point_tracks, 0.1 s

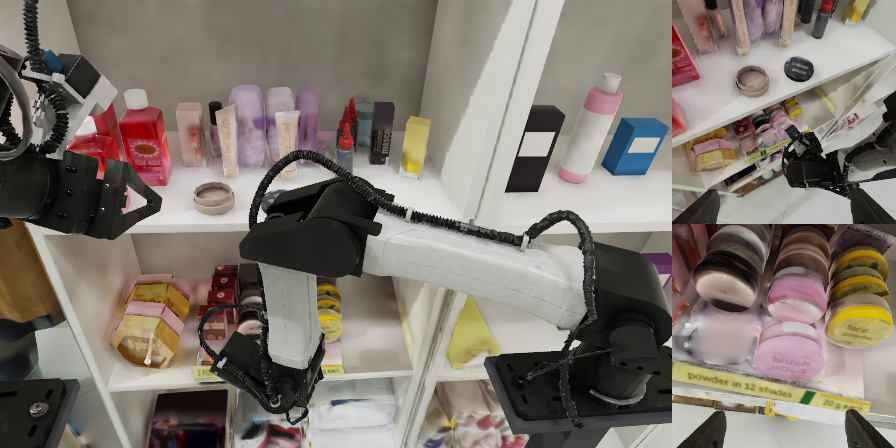R -90 244 846, -5 5 100, 96 -28 6, 74. L -219 -29 478, 37 4 93, 91 19 -37, 79. Camera 421, 5 -80 -60
0: (281.4, 379.0, 0.726)
1: (260.3, 367.8, 0.843)
2: (310.9, 352.5, 0.849)
10: (-3.7, 180.2, 0.367)
11: (157.1, 204.2, 0.460)
12: (84.5, 187.6, 0.497)

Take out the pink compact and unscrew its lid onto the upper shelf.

0: (279.1, 376.6, 0.727)
1: (257.8, 363.3, 0.844)
2: (309.1, 348.9, 0.850)
10: (-3.3, 180.1, 0.367)
11: (157.7, 204.2, 0.460)
12: (84.4, 187.5, 0.497)
